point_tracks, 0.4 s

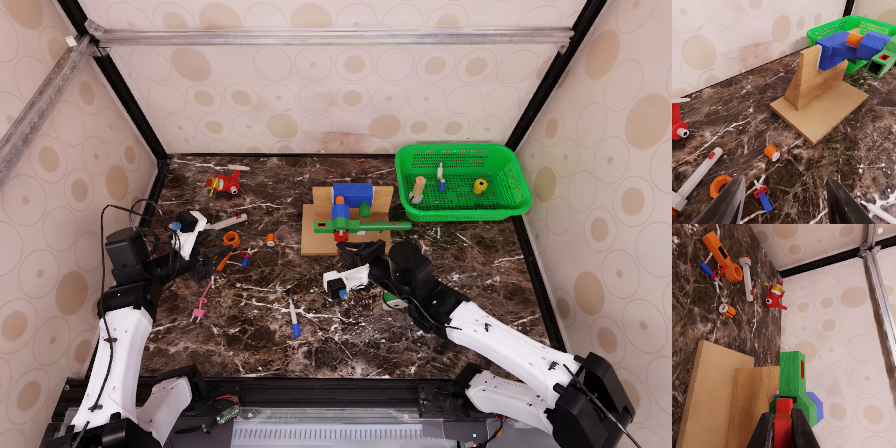R 16 55 775, -72 -38 58, -1 -83 -56, 10. L -262 39 788, 63 -40 67, 75 56 -36, 52. Camera 912, 0 -53 -85
0: (387.4, 274.6, 0.705)
1: (343.4, 254.7, 0.783)
2: (343.4, 243.7, 0.766)
10: (167.5, 267.6, 0.708)
11: (228.7, 251.2, 0.775)
12: (208.4, 232.4, 0.801)

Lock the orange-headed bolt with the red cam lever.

0: (388.8, 269.3, 0.696)
1: (343.7, 259.2, 0.779)
2: (343.4, 248.8, 0.771)
10: (167.5, 267.7, 0.708)
11: (228.7, 251.2, 0.775)
12: (208.5, 232.5, 0.801)
